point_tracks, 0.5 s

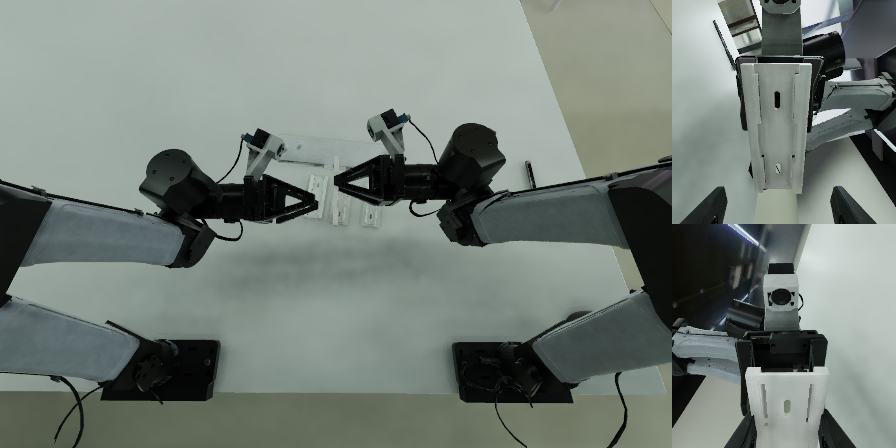R 10 -66 442, -100 1 2, 2 6 100, 40. L -43 -35 439, 100 1 0, 0 -5 -100, 65. Camera 564, 0 -36 -93
0: (416.8, 182.2, 0.440)
1: (342.1, 179.0, 0.413)
2: (342.1, 186.9, 0.472)
10: (234.2, 201.5, 0.438)
11: (306.2, 198.4, 0.396)
12: (311.5, 205.4, 0.481)

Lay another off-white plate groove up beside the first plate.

0: (416.8, 182.2, 0.440)
1: (342.1, 179.8, 0.418)
2: (342.1, 186.2, 0.466)
10: (254.8, 201.7, 0.440)
11: (328.9, 199.8, 0.397)
12: (330.1, 206.4, 0.483)
